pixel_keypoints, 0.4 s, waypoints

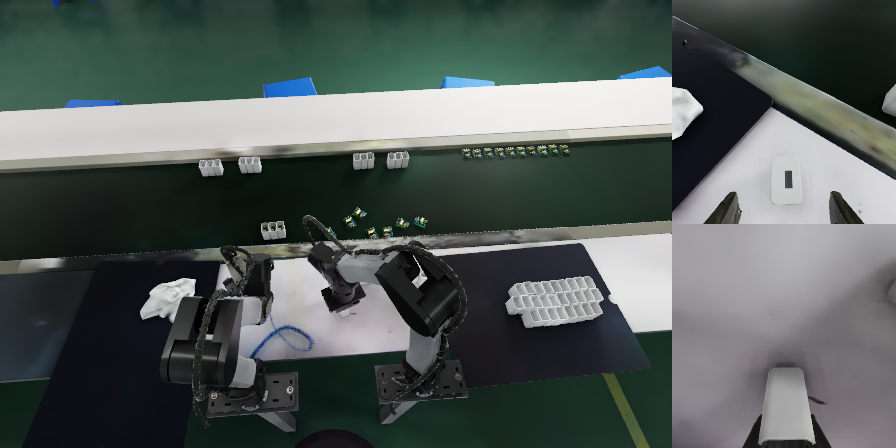R 20 226 984, 1 56 83, 91 -35 23, 23. L -270 141 990, -51 -18 84, 78 -51 37, 54. Camera 984, -1 -56 -83

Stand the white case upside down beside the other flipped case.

R517590438503612452510608450 L409576455418548469390581473
